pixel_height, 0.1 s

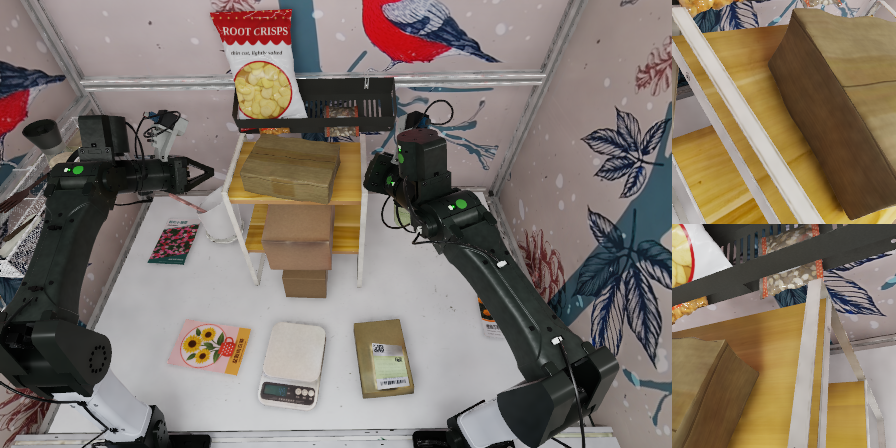R 75 461 546, -29 35 89, 89 43 13, 6. L -265 492 561, 67 45 59, 74 -37 -55, 4. Camera 876, -1 76 65, 100 1 0

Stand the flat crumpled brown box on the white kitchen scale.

R367170394487496496494 L216162391508504505496
